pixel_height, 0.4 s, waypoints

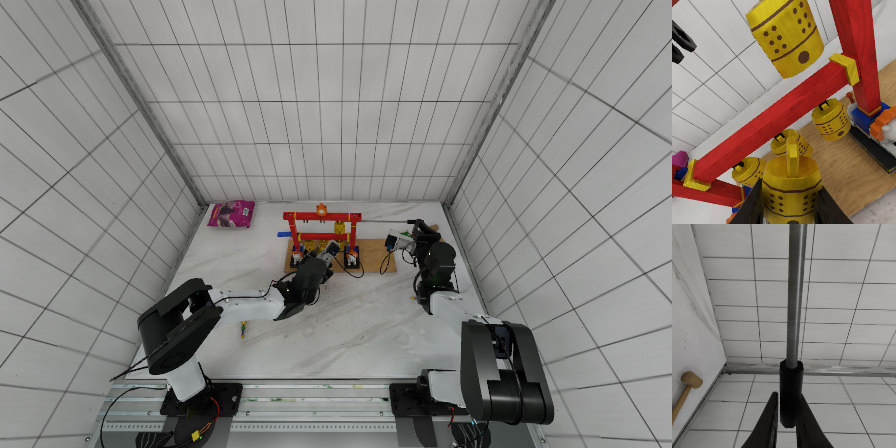R 256 569 475, 3 0 100, -1 -100 1, 13. L -54 668 432, 18 33 93, 80 50 -33, 36. Camera 794, -1 77 64, 100 1 0

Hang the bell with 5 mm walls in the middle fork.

R419224225500500500498 L322244171523481454486
